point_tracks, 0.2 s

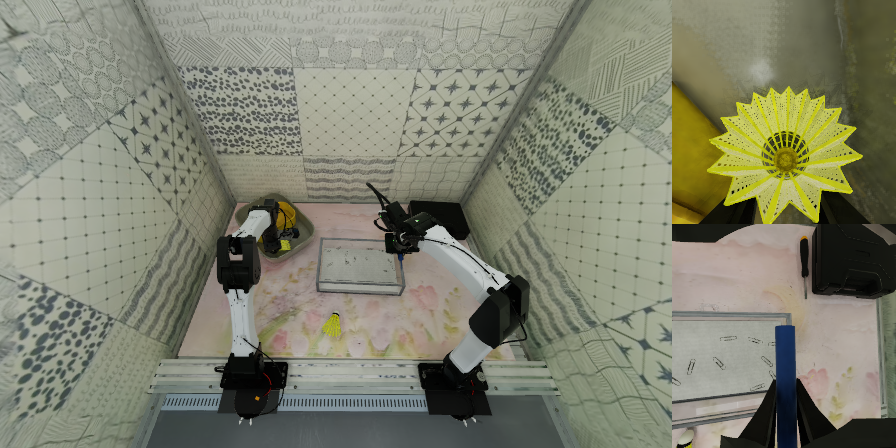R 221 79 820, 16 24 96, 99 -6 -15, 19. L -271 100 1008, -12 56 82, 31 81 -50, 46. Camera 872, 0 -64 -77
0: (403.1, 240.6, 0.705)
1: (393.3, 246.9, 0.822)
2: (404.8, 246.3, 0.817)
10: (269.9, 232.4, 0.910)
11: (274.4, 253.8, 0.992)
12: (271.8, 240.7, 1.025)

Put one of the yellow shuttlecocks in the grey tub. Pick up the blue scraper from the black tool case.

0: (403.1, 240.6, 0.705)
1: (396.1, 246.7, 0.821)
2: (402.0, 246.5, 0.818)
10: (266.9, 223.9, 0.860)
11: (272.1, 246.9, 0.943)
12: (269.2, 233.3, 0.975)
